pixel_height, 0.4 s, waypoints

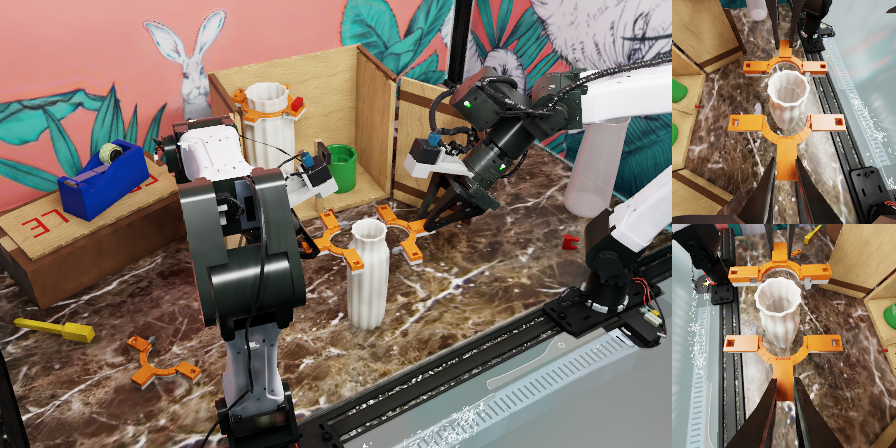R 139 632 809, -65 72 -24, -33 1 95, 20. L -40 624 741, 66 71 24, 36 -1 -93, 20. Camera 797, 0 62 78, 100 0 0

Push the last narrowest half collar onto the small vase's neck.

R428218173500498503488 L307246173500500500488
